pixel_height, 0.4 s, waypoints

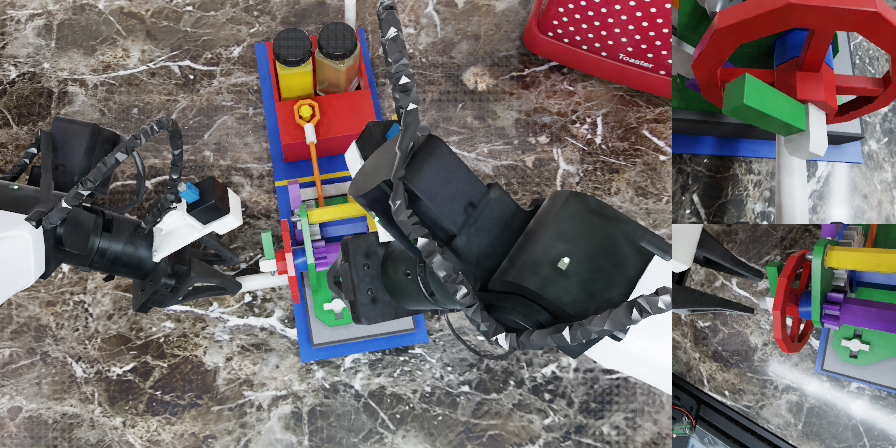R 11 622 191, -49 85 22, 86 42 29, 30. L -119 761 239, 79 61 -3, 14 -24 -96, 32. Camera 853, -1 93 36, 100 1 0

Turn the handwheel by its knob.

R354276231500500500501 L246282069497499502499
